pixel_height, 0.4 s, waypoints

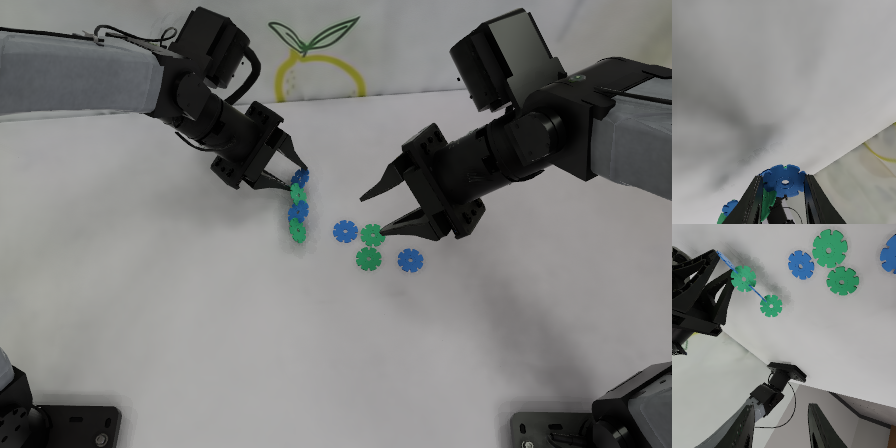R 43 496 281, -71 70 -2, 53 52 -67, 39. L -62 601 397, 63 78 -2, 57 -44 70, 31. Camera 640, -1 88 47, 100 1 0

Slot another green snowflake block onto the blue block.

R392201158505497502499 L293179023502499503489
